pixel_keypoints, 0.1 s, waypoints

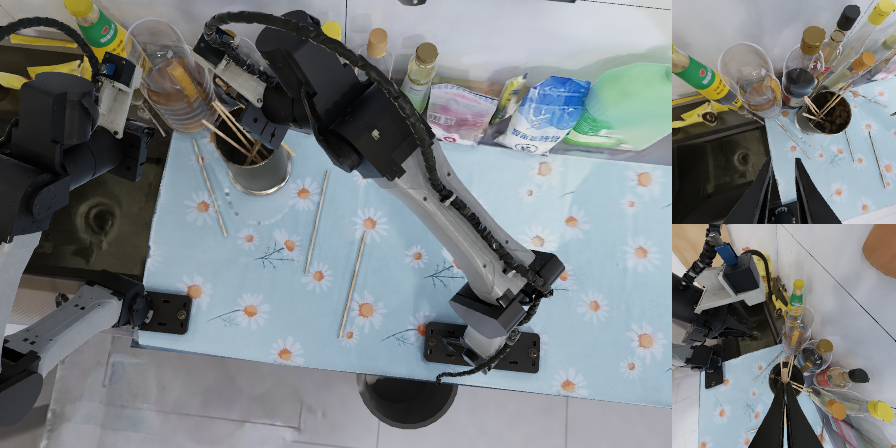R -126 -163 699, -71 -24 66, 45 -88 16, 3. L -271 -131 776, 22 -40 89, 93 35 -8, 25. Camera 1021, 0 -20 -98

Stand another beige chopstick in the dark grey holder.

R437290494367251469377233468 L252396499318366500292352499
